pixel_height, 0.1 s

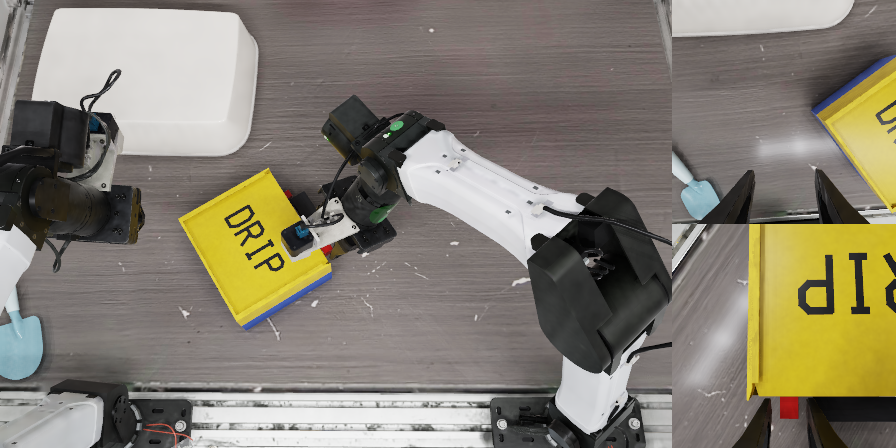R -18 777 243, -44 86 -25, -53 -2 85, 26. L -287 695 253, 3 96 26, 100 -1 -8, 48. Camera 851, -2 94 33, 100 2 0

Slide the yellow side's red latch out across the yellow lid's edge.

R332244074500500500474 L119218157500500500499
